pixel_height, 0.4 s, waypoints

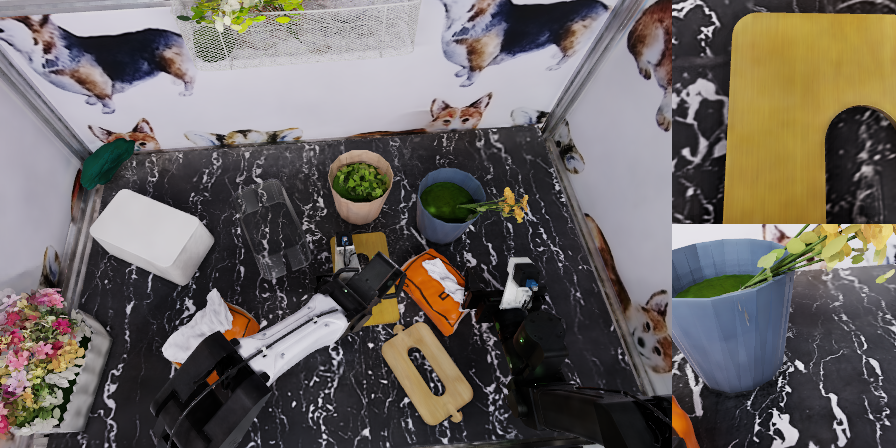R 289 750 288, -5 25 97, 100 4 4, 93. L 9 829 302, -7 82 56, 99 0 11, 75. Camera 843, -1 88 47, 100 2 0

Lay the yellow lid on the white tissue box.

R494273094 L345283004499501502501
